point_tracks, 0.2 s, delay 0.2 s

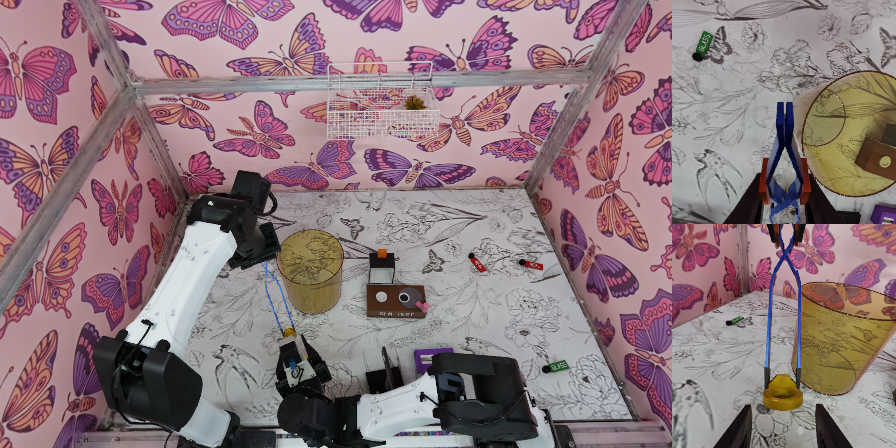R -89 255 766, -35 -60 72, 92 -37 14, 43. L -162 68 787, 1 32 95, 94 -34 10, 28. Camera 887, -2 -64 -77
0: (310.5, 399.8, 0.680)
1: (279.4, 351.7, 0.761)
2: (307.3, 339.4, 0.770)
10: (247.3, 239.6, 0.674)
11: (271.4, 251.5, 0.790)
12: (250.2, 259.2, 0.785)

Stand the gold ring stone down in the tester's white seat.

0: (309.3, 392.3, 0.684)
1: (276.7, 346.0, 0.763)
2: (305.1, 333.5, 0.775)
10: (247.3, 239.6, 0.674)
11: (270.8, 251.7, 0.790)
12: (250.7, 259.0, 0.785)
